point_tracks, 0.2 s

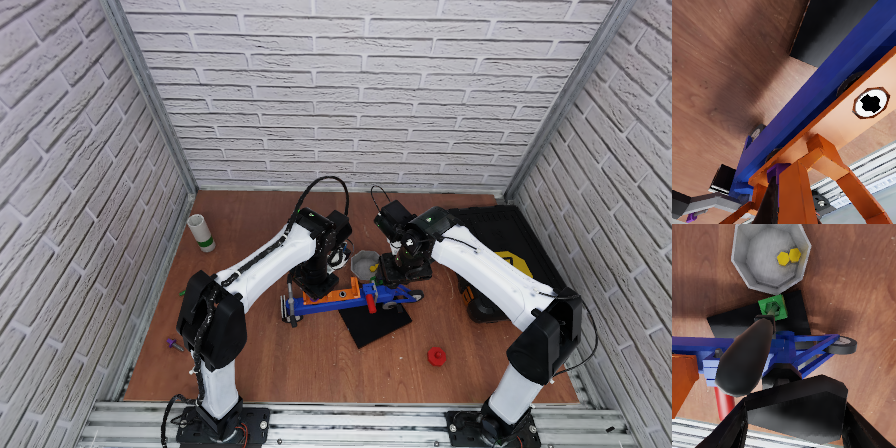R 153 132 811, -5 49 87, 99 -12 12, 62. L -54 174 818, -5 68 73, 74 52 -42, 8. Camera 891, 2 -63 -78
0: (410.4, 258.1, 0.706)
1: (382.4, 280.2, 0.806)
2: (414.7, 275.5, 0.816)
10: (314.0, 266.1, 0.730)
11: (318.1, 297.9, 0.812)
12: (309.9, 291.0, 0.824)

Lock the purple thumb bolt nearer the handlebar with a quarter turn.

0: (412.0, 262.8, 0.699)
1: (392.1, 282.8, 0.802)
2: (408.6, 281.4, 0.805)
10: (313.7, 265.2, 0.730)
11: (316.0, 296.3, 0.814)
12: (311.3, 290.5, 0.824)
